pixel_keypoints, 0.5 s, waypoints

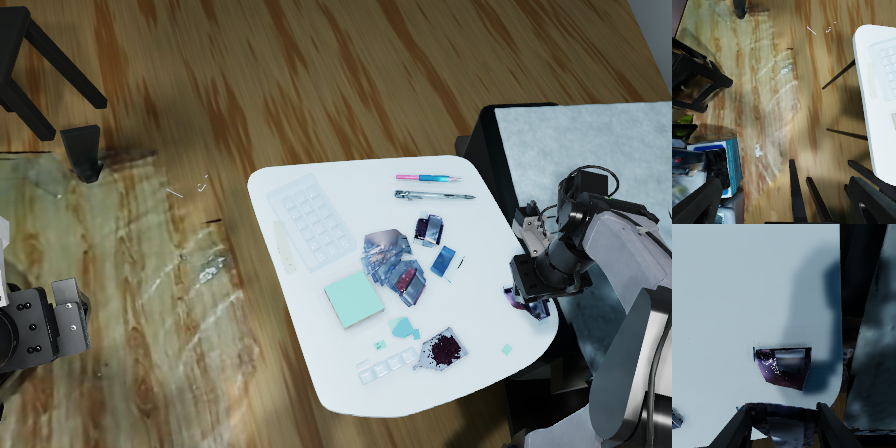R 319 109 802, -1 46 89, 99 -14 8, 45. L -308 95 504, -12 -2 99, 97 -21 11, 92. Camera 816, 0 -45 -89

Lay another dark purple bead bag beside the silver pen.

R683454557642505554677508546 L134686500257619500147657500
